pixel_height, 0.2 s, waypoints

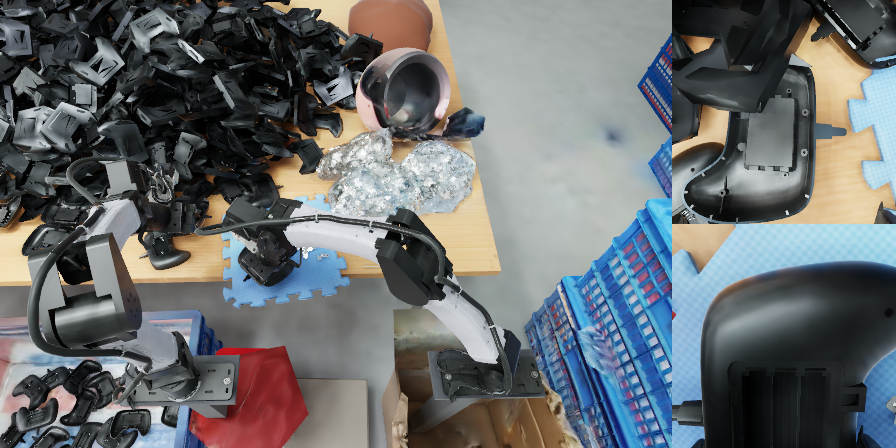R -147 840 430, -23 96 14, 63 4 77, 65. L -352 793 532, 13 84 53, 99 -9 -11, 84. Camera 886, 1 84 55, 100 -1 0

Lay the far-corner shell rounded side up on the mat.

R266269036503499497459 L177217093501500501500
